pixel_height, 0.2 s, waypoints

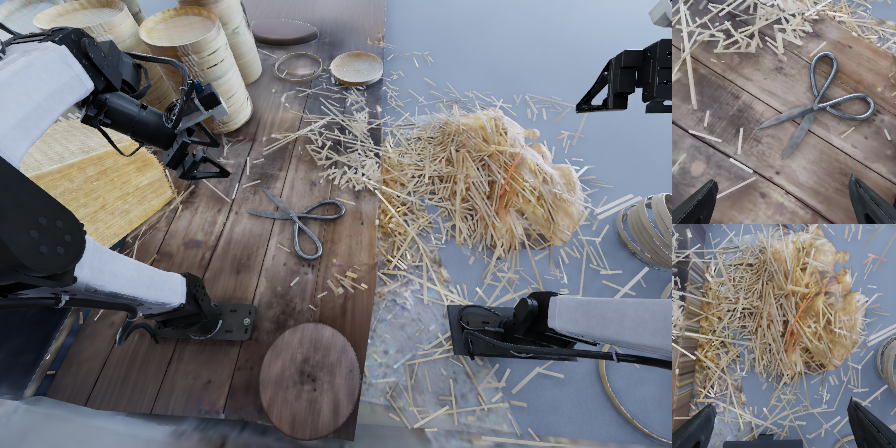R 395 252 323, 4 86 50, 100 -1 -7, 92. L -249 384 367, 55 81 18, 42 -8 -91, 92. Camera 573, -3 88 48, 100 3 0

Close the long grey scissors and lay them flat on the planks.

L232162172506529493500
